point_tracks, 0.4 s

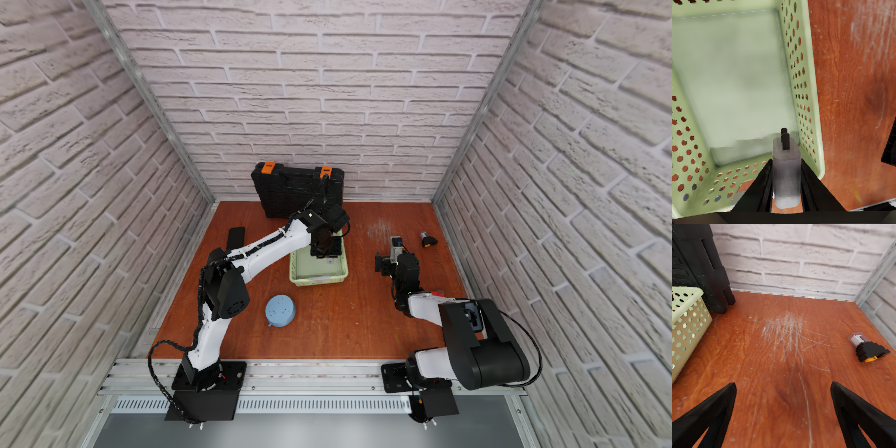R 207 112 814, -2 -45 89, 100 -8 -2, 91. L -20 109 779, 15 43 89, 99 -5 -15, 25. Camera 800, 1 -63 -78
0: (399.3, 274.3, 0.707)
1: (375.7, 254.5, 0.815)
2: (404.9, 252.3, 0.813)
10: (323.7, 242.2, 0.672)
11: (336.7, 253.7, 0.775)
12: (324.4, 254.0, 0.782)

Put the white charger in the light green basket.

0: (399.3, 274.3, 0.707)
1: (375.6, 254.5, 0.815)
2: (404.9, 252.2, 0.813)
10: (326.2, 241.3, 0.668)
11: (335.5, 252.7, 0.774)
12: (330.1, 252.8, 0.777)
